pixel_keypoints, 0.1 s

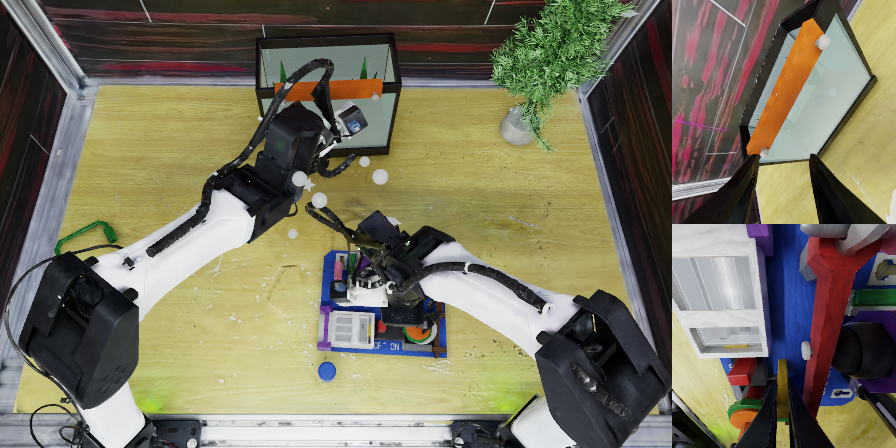R 105 144 829, -1 42 91, 5 -91 42, 10. L -53 -170 785, 10 -64 76, 46 70 54, 50. Camera 857, 1 -42 -91

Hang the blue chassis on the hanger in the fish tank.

R570592496560631499560614494 L433387439471372448441329479
